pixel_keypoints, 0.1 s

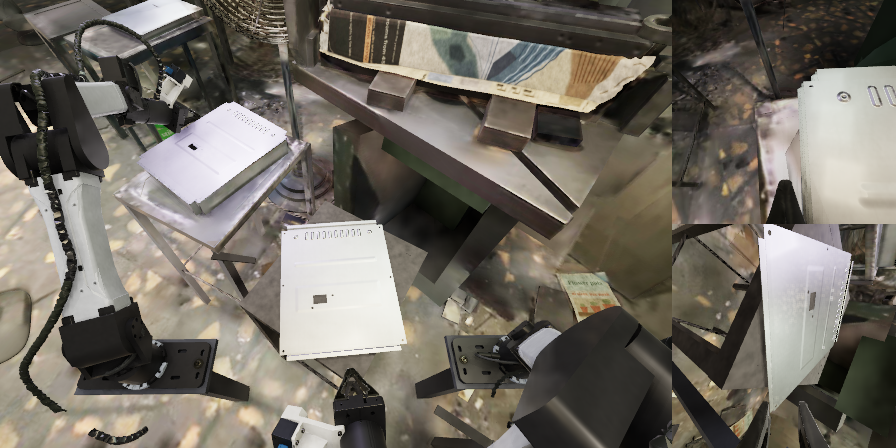R 25 247 461, -9 -31 95, -7 -95 -31, 22. L -387 -296 809, 46 -22 86, 80 53 -29, 0. Camera 561, 1 -56 -83

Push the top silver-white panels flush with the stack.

R530854500516752502515717498 L321335502369347496362341501
